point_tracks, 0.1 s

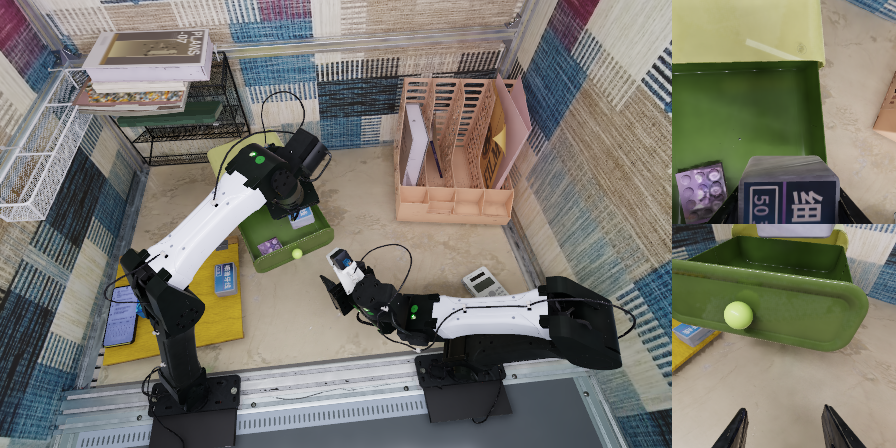R -5 109 808, -59 -40 70, 75 -58 31, 50. L -92 -49 798, 1 10 99, 91 -42 3, 53. Camera 901, -2 -55 -84
0: (368.5, 301.1, 0.725)
1: (322.0, 281.7, 0.797)
2: (345.1, 262.7, 0.819)
10: (287.3, 191.8, 0.678)
11: (310.0, 195.3, 0.799)
12: (280.1, 208.8, 0.797)

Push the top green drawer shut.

0: (347.8, 305.3, 0.707)
1: (306.4, 275.9, 0.782)
2: (333.8, 260.8, 0.800)
10: (271.7, 193.5, 0.672)
11: (291.2, 203.1, 0.790)
12: (277.5, 207.0, 0.791)
